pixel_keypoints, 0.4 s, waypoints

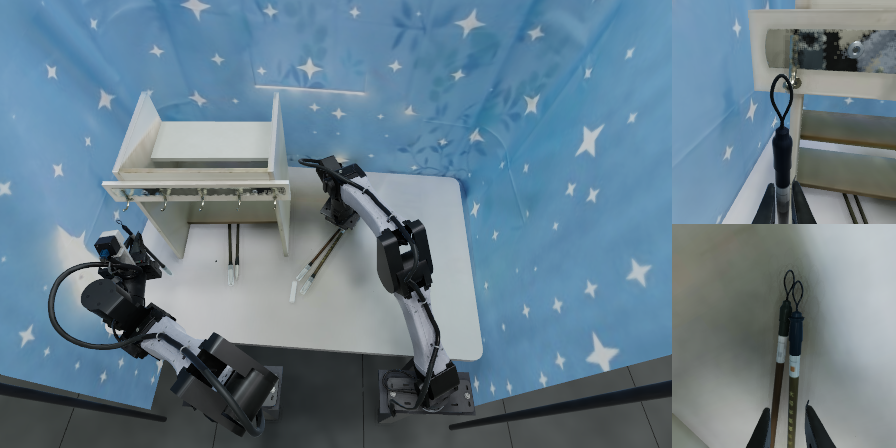R 13 2 1045, -1 42 91, 87 45 -20, 21. L -439 33 784, -19 -82 53, 98 -15 11, 9. Camera 947, 2 -53 -85

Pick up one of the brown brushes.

R506472500499497499509505501 L294597501306521500296523501
